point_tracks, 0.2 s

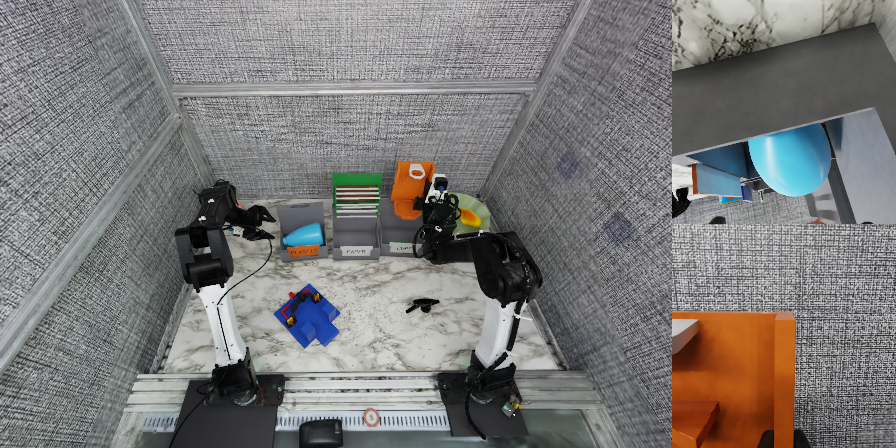R 303 -135 904, 7 -89 44, 100 5 -6, 7. L -225 17 970, 67 31 67, -3 -89 45, 60. Camera 856, -2 -66 -75
0: (432.1, 214.9, 0.851)
1: (424.9, 182.3, 0.905)
2: (433.3, 182.6, 0.904)
10: (240.4, 217.7, 0.889)
11: (272.2, 218.8, 0.988)
12: (270.7, 239.4, 0.952)

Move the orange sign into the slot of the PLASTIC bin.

0: (432.0, 215.4, 0.853)
1: (425.9, 182.8, 0.907)
2: (432.1, 183.0, 0.905)
10: (240.4, 217.7, 0.889)
11: (272.2, 218.7, 0.988)
12: (270.7, 239.3, 0.952)
